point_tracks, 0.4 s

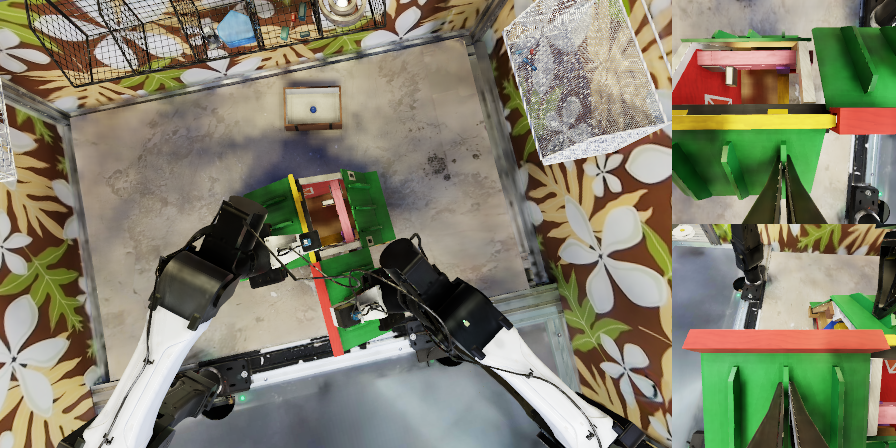R 30 146 631, -70 24 68, -26 -96 7, 5. L -96 51 638, 40 -5 91, 27 96 -7, 5. Camera 867, 0 -8 -100
0: (404.0, 294.6, 0.550)
1: (353.3, 306.7, 0.630)
2: (349.8, 294.1, 0.632)
10: (246.1, 259.4, 0.529)
11: (288.3, 256.5, 0.638)
12: (285.0, 244.2, 0.639)

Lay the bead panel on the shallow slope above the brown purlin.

0: (402.9, 292.8, 0.549)
1: (352.4, 304.4, 0.630)
2: (349.6, 294.1, 0.631)
10: (246.2, 259.5, 0.529)
11: (288.0, 255.4, 0.638)
12: (285.3, 245.4, 0.639)
